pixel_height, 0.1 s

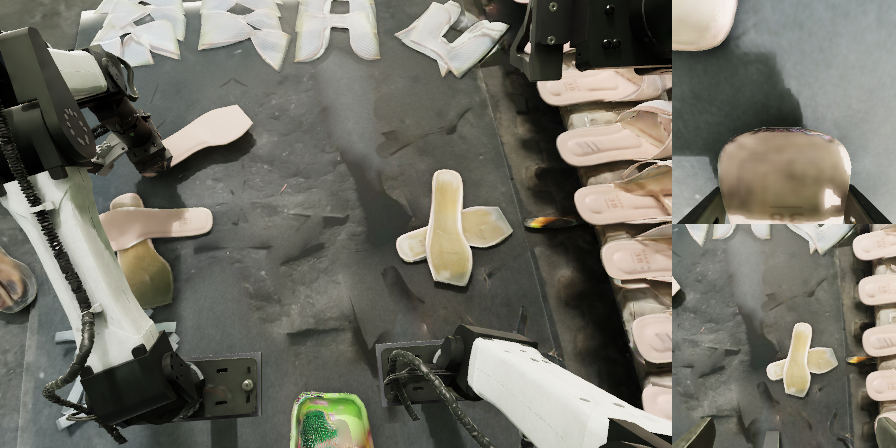R 210 246 235, -1 88 47, 100 -2 6, 94. L -354 710 371, 1 100 -1, -55 1 84, 67. Camera 749, 3 95 30, 100 -3 0

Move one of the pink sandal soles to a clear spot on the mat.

L157158036500500501484
